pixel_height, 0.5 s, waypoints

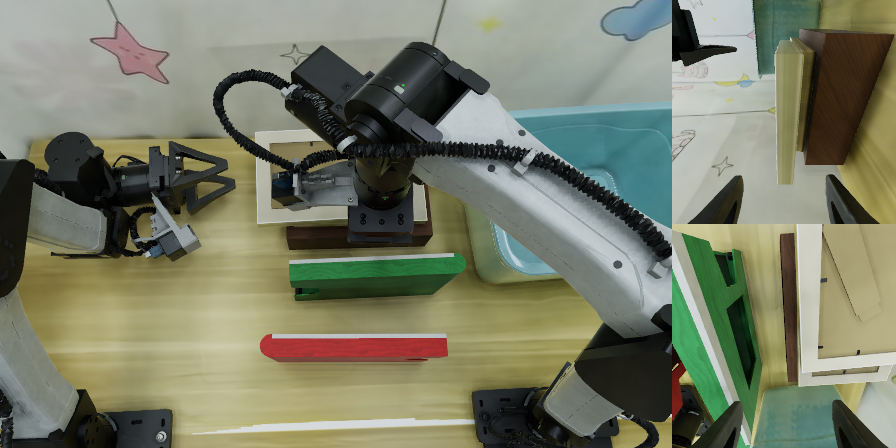R 65 536 198, 4 100 4, 1 -4 100, 64. L -141 627 283, 99 1 14, -1 100 -2, 60. Camera 721, 3 95 32, 100 -3 0

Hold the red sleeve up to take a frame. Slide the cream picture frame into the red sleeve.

R343337200496499506499 L223176094500500500499
